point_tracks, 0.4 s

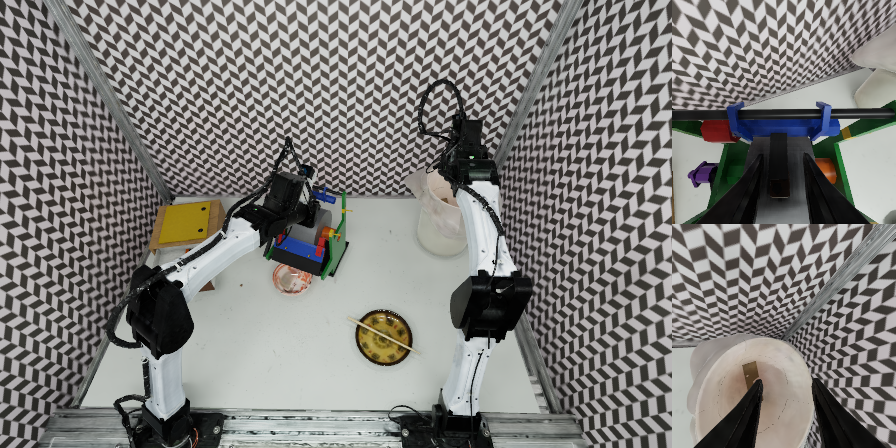R 339 -163 837, 45 -26 86, 87 -10 -49, 50. L -70 -51 894, 32 -21 93, 92 30 -25, 41. Camera 887, -1 -63 -78
0: (463.1, 165.4, 0.734)
1: (454.1, 163.1, 0.854)
2: (483.3, 157.6, 0.820)
10: (290.7, 213.1, 0.783)
11: (320.4, 208.7, 0.887)
12: (300.2, 202.2, 0.902)

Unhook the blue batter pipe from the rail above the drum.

0: (463.0, 165.4, 0.734)
1: (453.9, 163.1, 0.854)
2: (483.5, 157.6, 0.820)
10: (292.1, 210.4, 0.790)
11: (321.7, 205.5, 0.892)
12: (302.0, 199.3, 0.907)
